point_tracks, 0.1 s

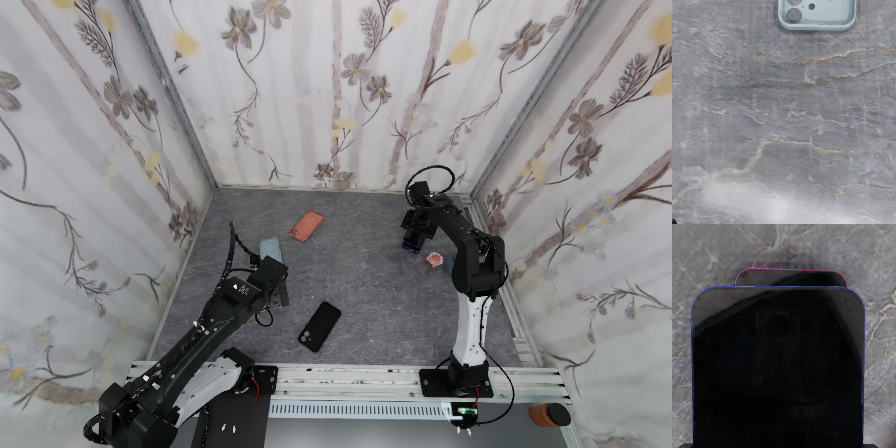R 310 22 1024, 17 32 93, 88 38 -29, 71. L -209 212 781, -15 23 96, 97 -16 19, 95. Camera 891, 4 -60 -80
0: (421.8, 219.0, 0.912)
1: (406.4, 225.1, 1.037)
2: (429.7, 234.5, 1.010)
10: (258.2, 299.0, 0.665)
11: (283.4, 293.3, 0.792)
12: (242.9, 301.9, 0.770)

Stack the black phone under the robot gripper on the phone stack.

0: (424.1, 217.5, 0.924)
1: (409.8, 222.8, 1.049)
2: (430.8, 232.2, 1.024)
10: (258.4, 298.9, 0.666)
11: (283.6, 293.2, 0.792)
12: (242.9, 301.8, 0.770)
